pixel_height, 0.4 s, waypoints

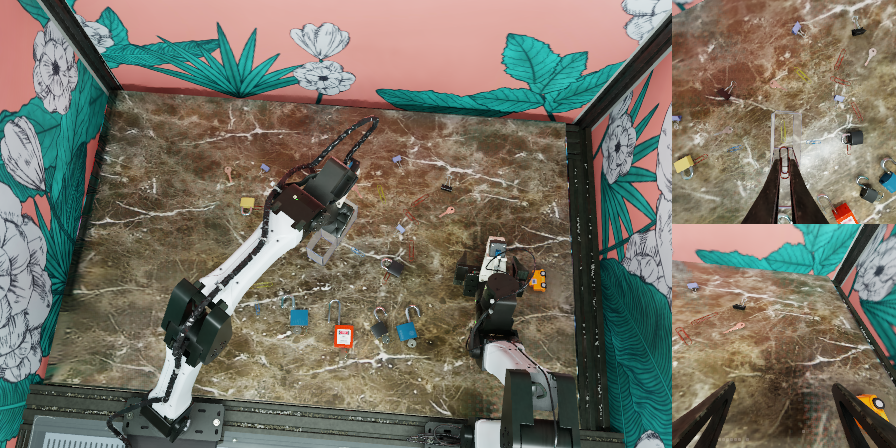R 332 1165 289, 19 52 83, 98 -11 -16, 97. L 1 1101 372, 24 93 29, 85 -5 -53, 9. Camera 1226, 0 95 30, 100 0 0

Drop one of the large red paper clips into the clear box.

R489259062 L337210133504502499496
